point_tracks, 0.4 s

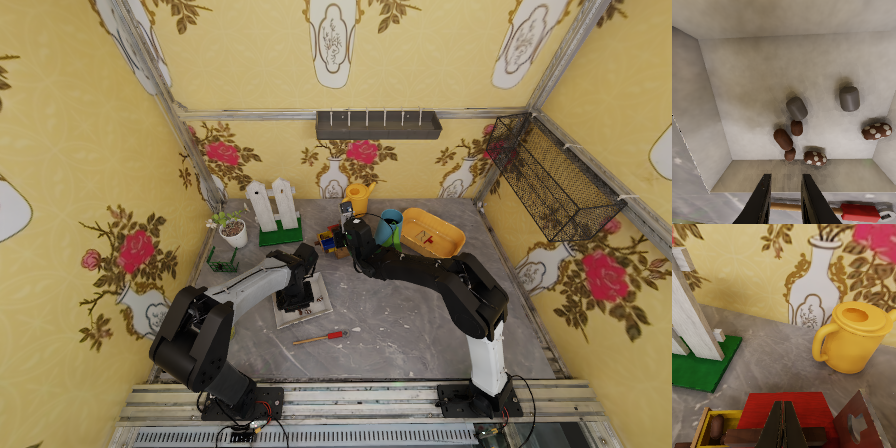R 19 -3 848, -31 -47 82, 94 -26 21, 0. L -117 256 768, 0 66 76, 96 -20 17, 20. Camera 802, -1 -64 -77
0: (354.7, 242.0, 0.749)
1: (338.7, 223.9, 0.846)
2: (344.2, 222.4, 0.850)
10: (292.9, 289.3, 0.677)
11: (304.5, 305.4, 0.772)
12: (291.6, 308.8, 0.765)

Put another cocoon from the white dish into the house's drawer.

0: (355.2, 246.6, 0.761)
1: (340.0, 230.9, 0.863)
2: (345.4, 229.2, 0.867)
10: (294.4, 291.9, 0.678)
11: (305.6, 307.6, 0.772)
12: (293.2, 311.1, 0.765)
